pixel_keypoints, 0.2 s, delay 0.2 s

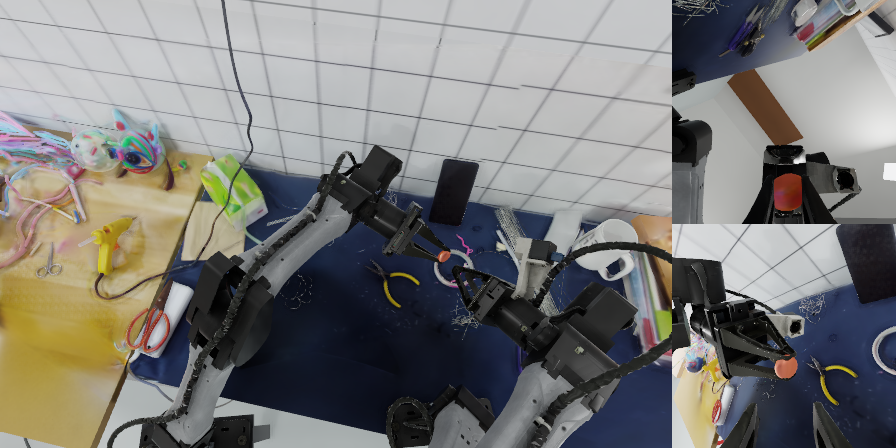R 212 83 613, -46 -50 74, 72 28 63, 40. L 182 51 658, 84 54 -2, 52 -83 -22, 20. Camera 819, 0 -46 -89

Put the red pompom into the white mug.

R673629542607552536627565538 L546489500609532501598555499
